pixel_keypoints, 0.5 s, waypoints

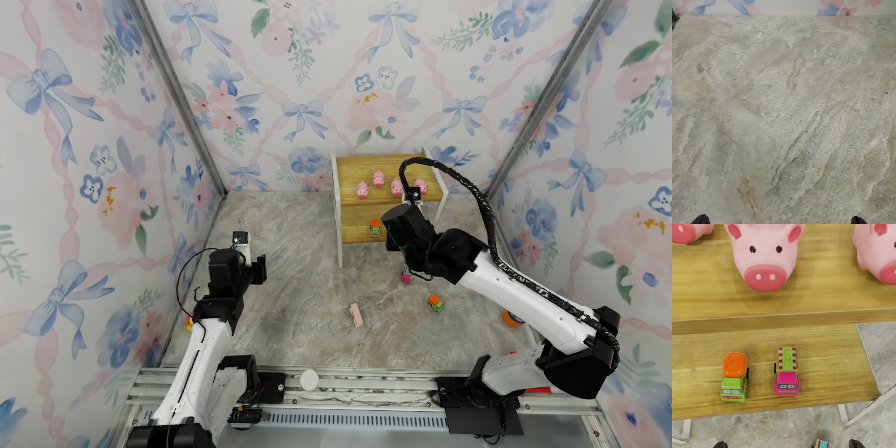R 171 4 713, 5 -32 94, 100 0 -5, 55. L -242 98 809, 2 -36 93, 100 1 -2, 62. Camera 869, -1 -63 -78

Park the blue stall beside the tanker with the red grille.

R565614674553570646581581634 L403584500432551500402550500
